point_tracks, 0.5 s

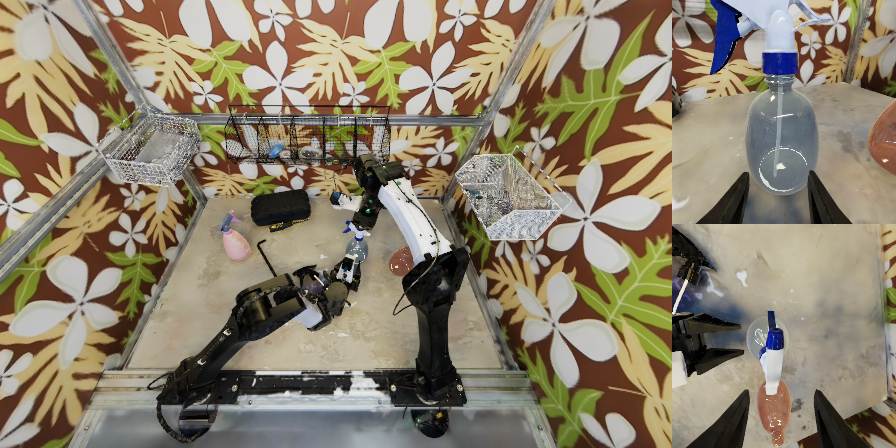R 86 -9 751, -9 42 90, 34 -84 43, 52. L 57 136 839, 35 -69 63, 93 31 -18, 47. Camera 797, 1 -62 -78
0: (371.3, 202.3, 0.642)
1: (359.3, 230.7, 0.735)
2: (365.9, 212.1, 0.766)
10: (340.6, 290.9, 0.763)
11: (360.8, 264.9, 0.832)
12: (343.1, 258.6, 0.845)

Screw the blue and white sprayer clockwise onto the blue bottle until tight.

0: (371.4, 202.5, 0.642)
1: (359.4, 230.8, 0.735)
2: (365.9, 212.2, 0.766)
10: (340.9, 290.3, 0.759)
11: (361.5, 263.4, 0.824)
12: (343.5, 257.4, 0.838)
